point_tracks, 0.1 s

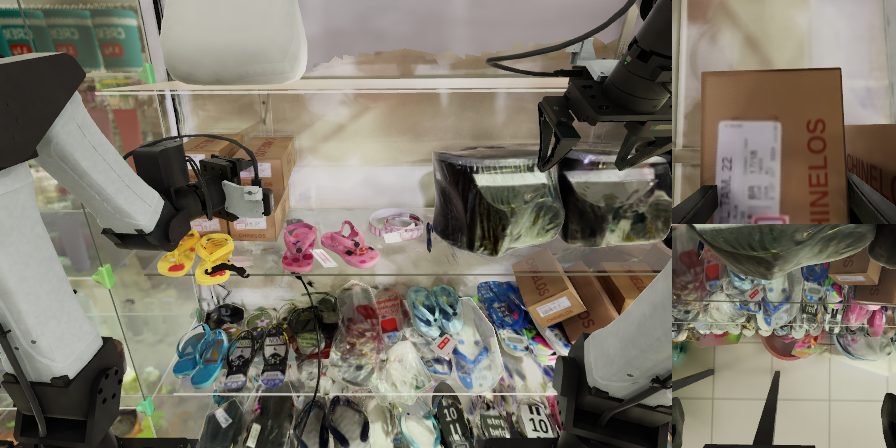R 309 -80 452, -1 62 79, 100 -2 3, 98. L -157 -89 681, 51 -38 77, 0 90 45, 58. Camera 336, -1 -91 -41
0: (651.5, 67.5, 0.357)
1: (537.6, 160.3, 0.450)
2: (630.8, 159.2, 0.453)
10: (201.2, 197.6, 0.589)
11: (254.4, 196.0, 0.698)
12: (250.2, 156.5, 0.663)

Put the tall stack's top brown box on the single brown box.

0: (651.5, 67.4, 0.357)
1: (537.6, 160.2, 0.450)
2: (630.7, 159.1, 0.453)
10: (198.0, 209.6, 0.590)
11: (251.8, 206.0, 0.698)
12: (248.0, 170.2, 0.668)
